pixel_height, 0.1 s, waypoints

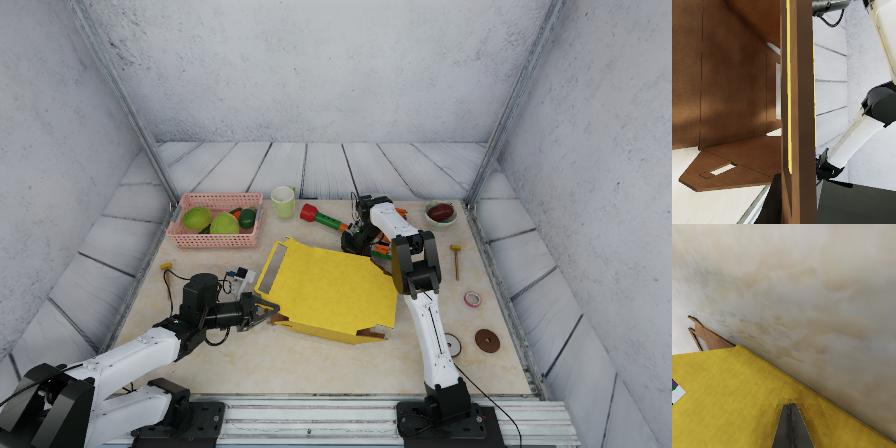R 23 842 585, -57 80 -20, 82 56 -11, 0. L -149 734 364, 89 35 30, 39 -92 -8, 2. Camera 875, 0 75 66, 100 -1 0

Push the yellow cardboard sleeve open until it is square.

R340268027491496501500 L275308141500500501498
